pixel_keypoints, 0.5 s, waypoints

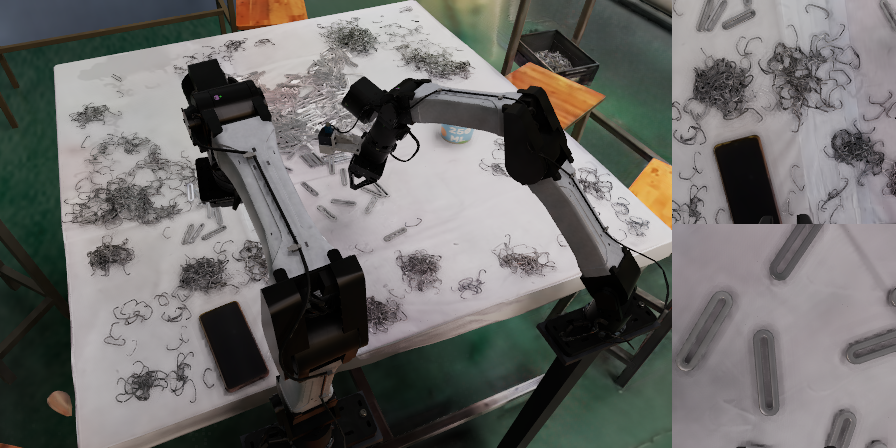R 45 -97 1133, -33 54 77, 27 -73 62, 35. L -145 -40 792, -10 33 94, 97 -16 16, 12. Camera 847, 0 -67 -74

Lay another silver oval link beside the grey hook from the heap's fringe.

R537390512516457509520435507 L383408455402451465377459462
